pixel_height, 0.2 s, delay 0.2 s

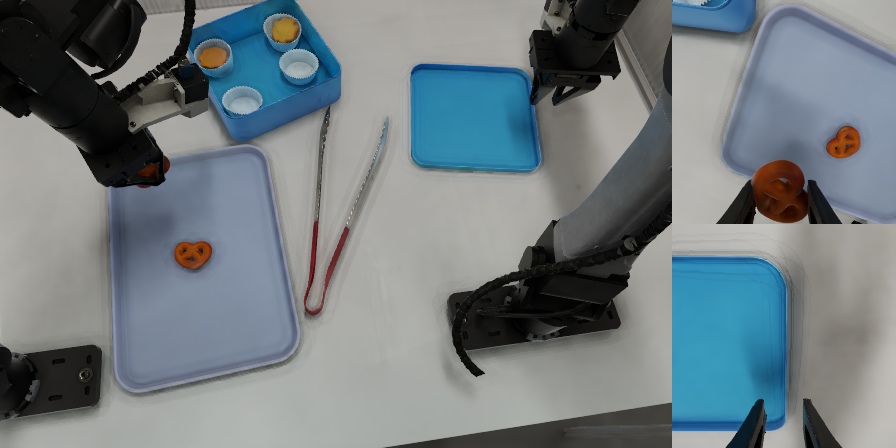R 296 540 430, -1 100 0, 100 1 -5, 28. L -221 489 288, 12 99 11, 58 1 -81, 38. Camera 597, 0 92 40, 100 0 0

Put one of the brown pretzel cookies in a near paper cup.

R546097057500500500501 L193102116498506500462
